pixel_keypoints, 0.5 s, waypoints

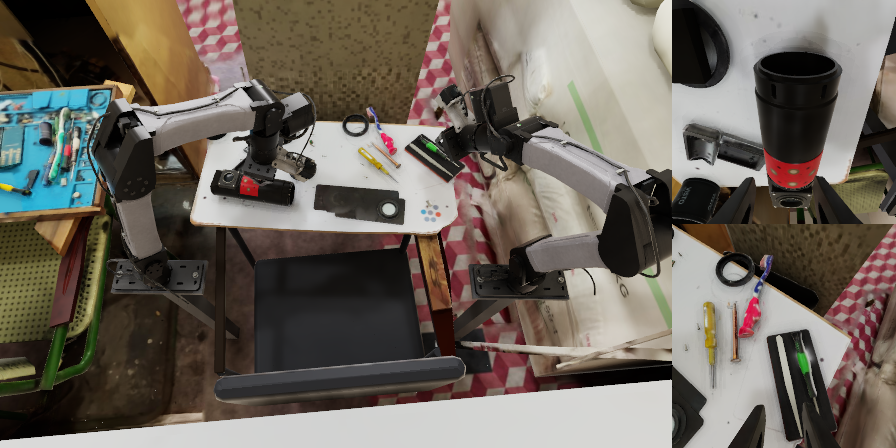R 249 -196 949, -33 -18 93, 85 -49 21, 28. L -169 -116 958, -17 37 91, -19 90 -40, 42. Camera 908, -2 -43 -90

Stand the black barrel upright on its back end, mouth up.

R642372500600379501615367499 L425387499417448495425410500
